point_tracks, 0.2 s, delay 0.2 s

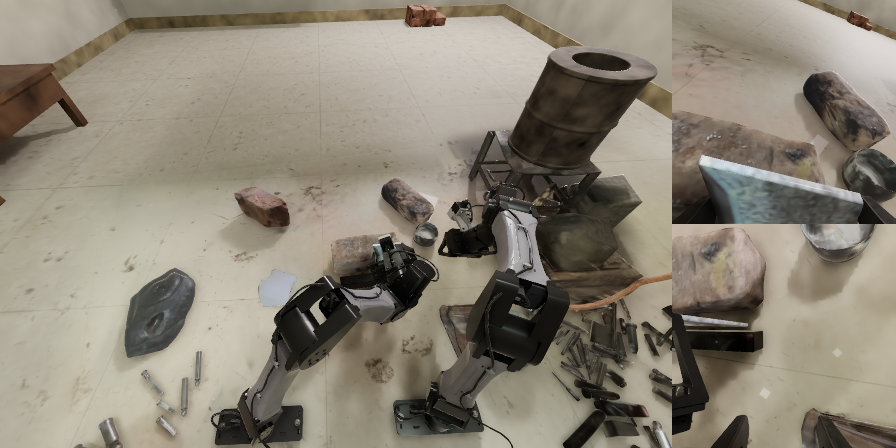R 314 76 781, -26 36 89, 96 6 26, 42. L 159 81 841, -8 -58 81, 93 -33 -15, 83. Camera 826, -2 -66 -75
0: (479.9, 237.6, 0.673)
1: (439.1, 251.0, 0.773)
2: (458.2, 251.8, 0.789)
10: (399.3, 280.8, 0.744)
11: (405.6, 245.6, 0.834)
12: (372.5, 256.6, 0.849)

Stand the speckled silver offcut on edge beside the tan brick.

0: (479.8, 237.6, 0.674)
1: (439.1, 251.0, 0.773)
2: (458.1, 251.8, 0.789)
10: (396.9, 290.0, 0.771)
11: (396.0, 256.5, 0.863)
12: (376.7, 262.8, 0.871)
